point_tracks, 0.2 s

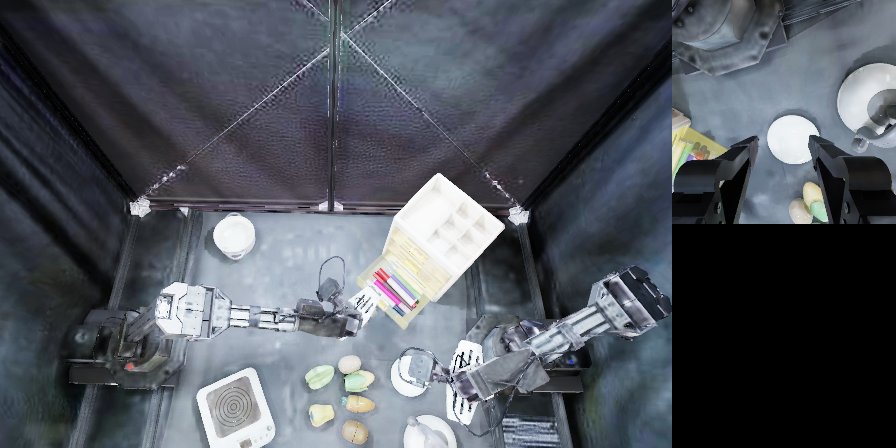R 266 342 888, 8 34 94, -28 91 -30, 42. L 95 228 1084, 39 2 92, -60 76 24, 0. Camera 1134, 3 -44 -90
0: (470.1, 381.8, 0.775)
1: (460.0, 366.0, 0.897)
2: (454.7, 394.9, 0.878)
10: (356.0, 318.0, 0.974)
11: (369.2, 312.1, 1.087)
12: (373.8, 306.8, 1.082)

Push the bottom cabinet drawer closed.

0: (470.1, 381.8, 0.775)
1: (460.1, 365.9, 0.897)
2: (454.6, 395.0, 0.879)
10: (355.7, 318.1, 0.975)
11: (368.7, 312.2, 1.088)
12: (373.4, 306.9, 1.083)
